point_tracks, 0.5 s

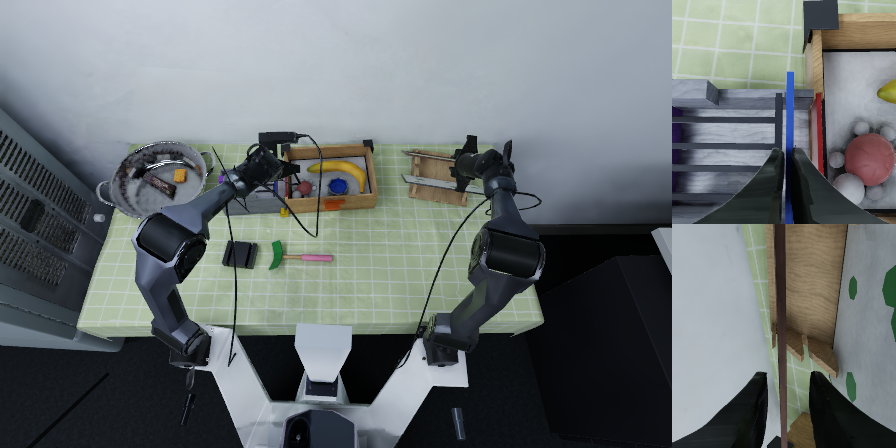R 326 -165 960, -6 -21 97, -15 97 20, 21. L -168 -145 962, -7 -8 99, 100 -5 7, 4. Camera 938, 2 -46 -89
0: (475.3, 165.9, 0.843)
1: (457.1, 156.1, 0.956)
2: (453.9, 171.0, 0.964)
10: (269.6, 167.5, 0.843)
11: (279.0, 170.8, 0.963)
12: (270.3, 171.1, 0.961)

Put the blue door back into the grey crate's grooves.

10: (269.3, 165.6, 0.858)
11: (278.8, 172.0, 0.978)
12: (271.6, 172.3, 0.977)
